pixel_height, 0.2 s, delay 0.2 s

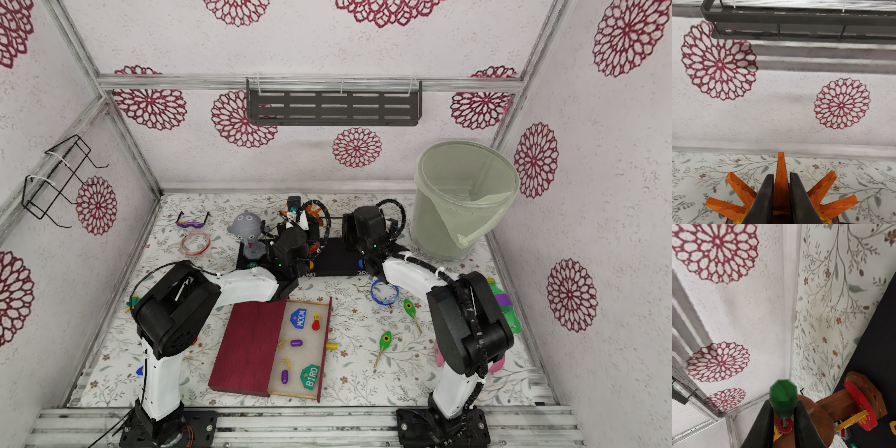R 35 709 605, -33 42 85, 0 90 -44, 15. L -91 664 608, -4 -2 100, 100 -1 4, 10. Camera 887, 1 77 64, 100 -1 0

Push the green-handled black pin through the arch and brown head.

R336223172498493504485 L303211215498504503490
